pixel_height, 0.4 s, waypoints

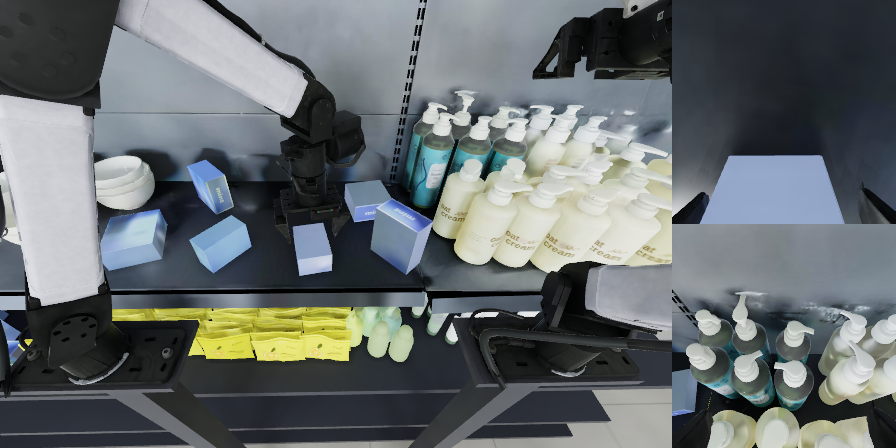R 349 94 450, -2 56 83, 100 0 3, 92. L -42 371 390, 1 100 0, 97 0 23, 85. Camera 404, 1 66 75, 100 -1 0

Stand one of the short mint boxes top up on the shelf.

R572071310 L307239025498500503465
